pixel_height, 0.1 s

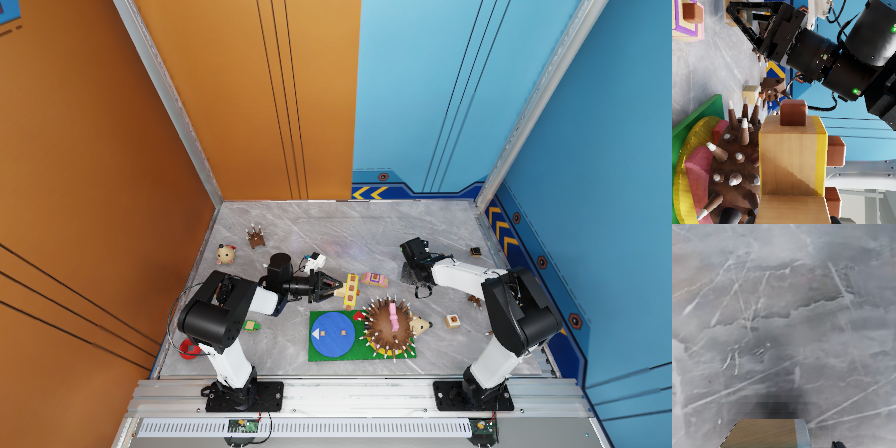R 266 849 478, 13 89 44, 96 -1 -26, 43. L 3 751 386, 99 11 1, 11 -99 0, 31. Camera 884, 0 76 65, 100 1 0

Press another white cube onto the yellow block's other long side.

R416277034504503499457 L339288133500500500469
